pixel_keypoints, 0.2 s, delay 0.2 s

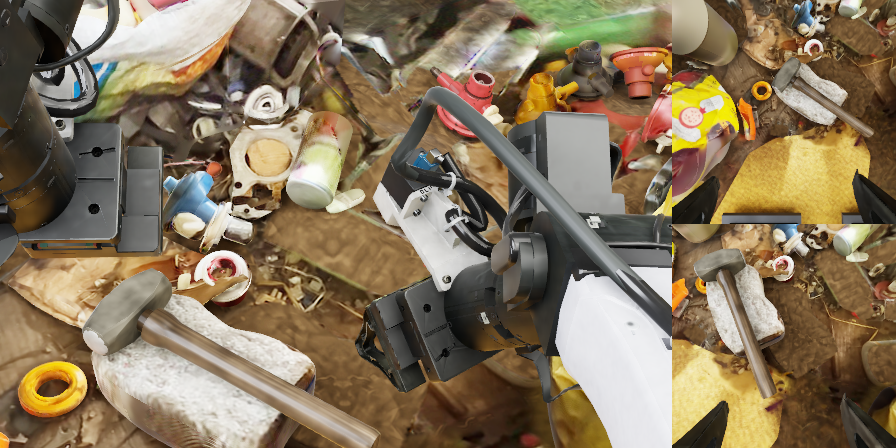R 56 74 678, -44 20 88, 81 -34 48, 79. L -169 5 543, -8 30 95, 100 -1 9, 92. Camera 735, 6 -73 -69

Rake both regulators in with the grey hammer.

R627663554482736527557642535
